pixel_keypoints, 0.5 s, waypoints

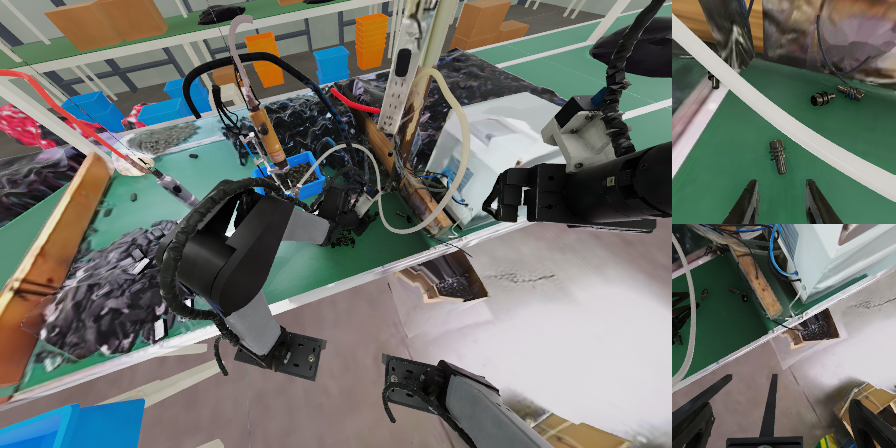R 281 -23 279, 17 7 98, 98 10 -18, 93. L 112 -29 616, 72 -13 68, 57 67 -48, 33. Camera 550, -8 -52 -85

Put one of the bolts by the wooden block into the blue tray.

R800444500 L518490550547492540535475546
